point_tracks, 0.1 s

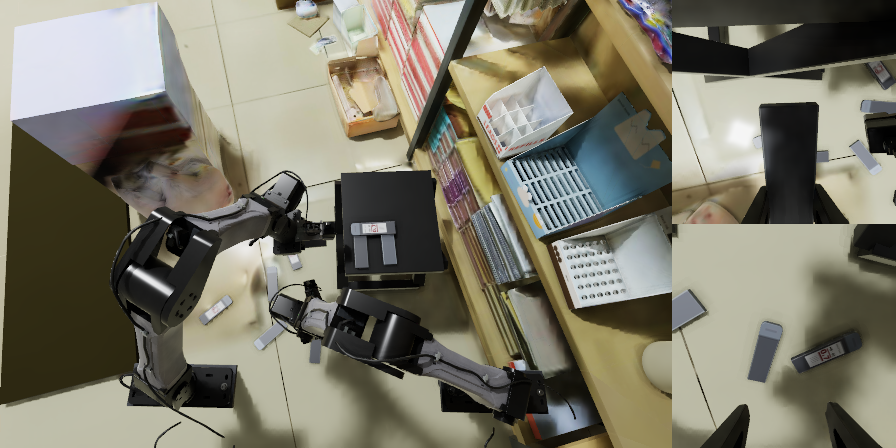R -40 278 986, 4 34 94, 97 -25 5, 56. L -89 43 912, 27 29 92, 3 95 -31, 31. Camera 1158, 0 -33 -94
0: (317.5, 323.1, 0.873)
1: (307.7, 330.7, 0.984)
2: (334.9, 323.3, 0.988)
10: (280.6, 227.8, 0.802)
11: (300.4, 251.3, 0.904)
12: (300.5, 231.5, 0.919)

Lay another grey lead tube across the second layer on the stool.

0: (314.4, 325.8, 0.876)
1: (304.0, 332.6, 0.986)
2: (331.5, 326.2, 0.991)
10: (287.7, 228.7, 0.764)
11: (310.7, 246.8, 0.868)
12: (310.5, 238.8, 0.875)
